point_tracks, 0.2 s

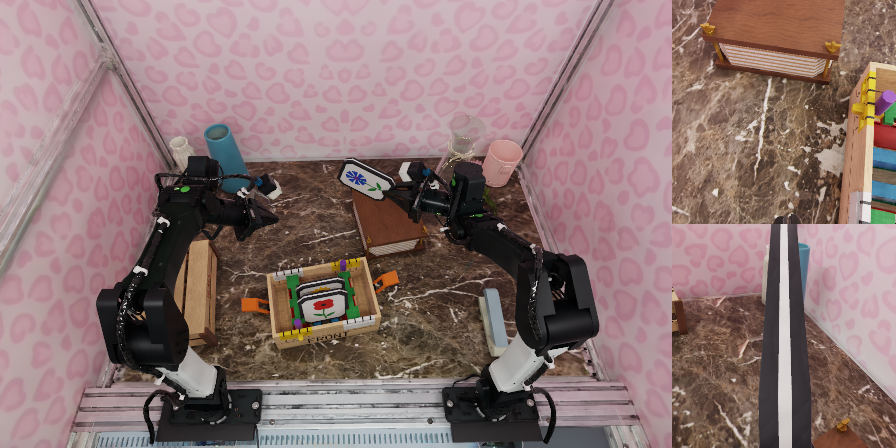R 124 -77 890, -89 -25 38, 40 -83 39, 12. L -145 -11 871, 73 12 68, 36 77 -52, 3. Camera 940, -2 -55 -83
0: (439.7, 202.8, 0.844)
1: (386.4, 196.4, 0.884)
2: (391.2, 185.6, 0.897)
10: (224.2, 212.0, 0.790)
11: (274.0, 223.2, 0.865)
12: (271.3, 215.6, 0.877)

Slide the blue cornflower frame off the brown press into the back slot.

0: (438.1, 209.8, 0.817)
1: (384.5, 200.8, 0.861)
2: (387.9, 195.2, 0.873)
10: (224.4, 212.1, 0.793)
11: (273.9, 223.1, 0.869)
12: (271.2, 215.6, 0.881)
